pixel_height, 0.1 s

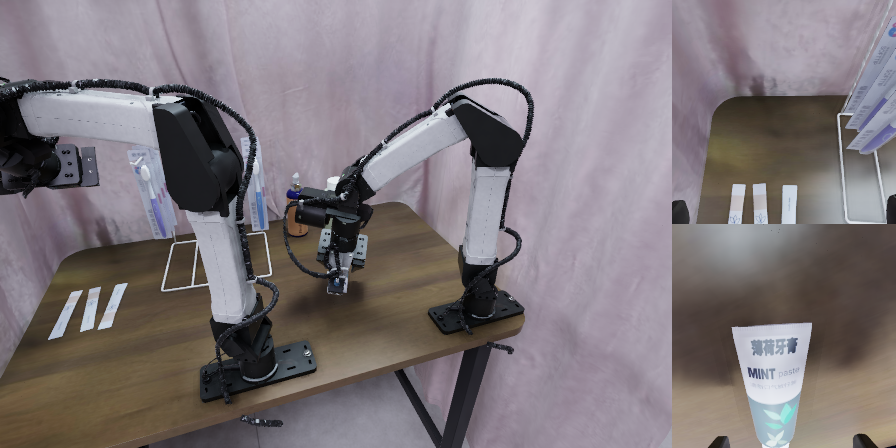R 8 512 688, -8 93 35, -99 -12 11, 57. L -490 259 613, -27 56 78, 95 2 31, 94. Camera 559, 0 50 86, 100 0 0

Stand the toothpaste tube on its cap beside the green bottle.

R342270030498503493499 L064178301
